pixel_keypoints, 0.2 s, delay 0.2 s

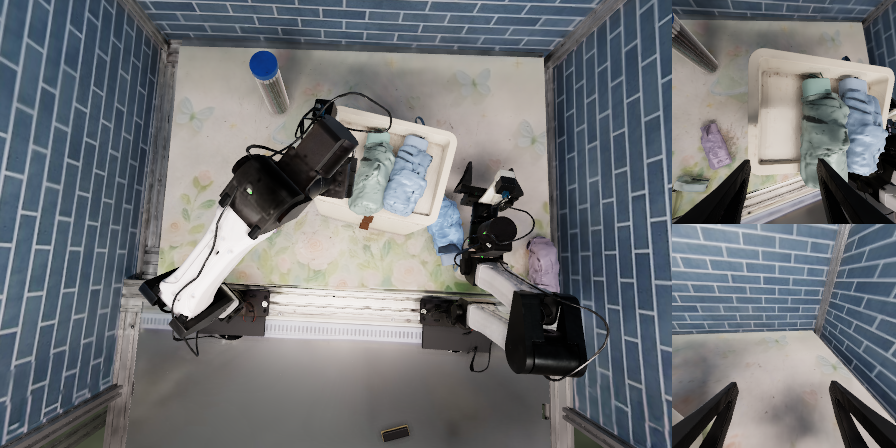R 373 -129 796, 20 -96 20, 98 19 -8, 92. L -7 -104 610, 29 -29 91, 95 19 -24, 67. Camera 926, -1 -11 -99

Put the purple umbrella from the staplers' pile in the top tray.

R647491500 L435460494489438489443430494
